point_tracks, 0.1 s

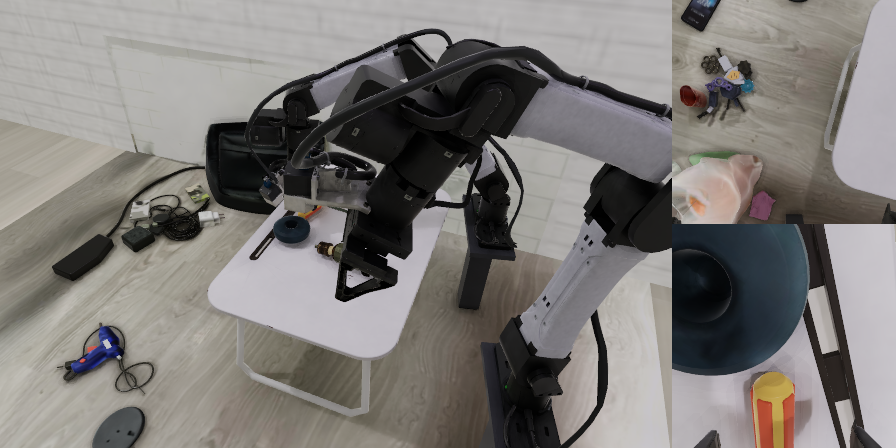R -77 -55 1100, -2 79 61, -78 -40 48, 62. L 15 45 558, -45 67 59, 11 -61 78, 92. Camera 679, 0 -79 -61
0: (301.4, 154.3, 1.027)
1: (316.1, 207.0, 1.080)
2: (289.7, 193.7, 1.120)
10: (403.8, 189.2, 0.488)
11: (352.7, 232.3, 0.602)
12: (343.5, 297.5, 0.515)

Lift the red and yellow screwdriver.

0: (303.1, 161.2, 1.037)
1: (317.8, 212.1, 1.092)
2: (294.3, 200.9, 1.128)
